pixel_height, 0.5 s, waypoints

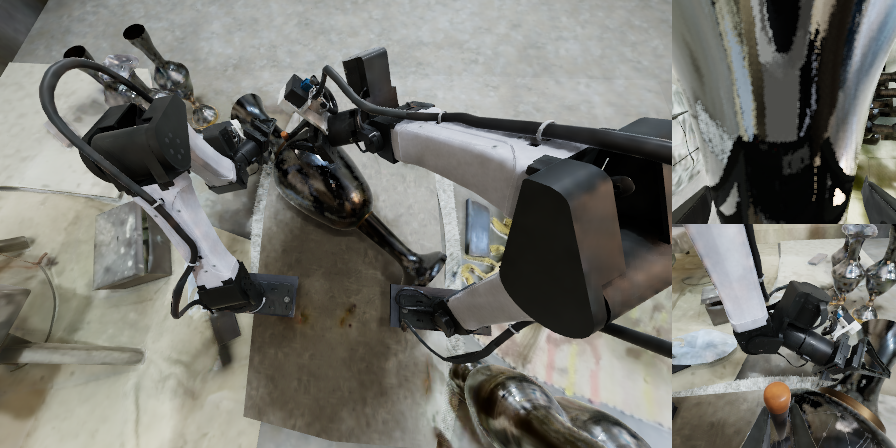R -106 383 279, -93 35 7, 8 2 100, 11. L -226 576 446, 43 37 82, 34 -91 24, 92. Camera 709, -4 97 26, 100 4 0

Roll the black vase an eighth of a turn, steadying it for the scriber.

R309134341486514485489 L270136136500500500501
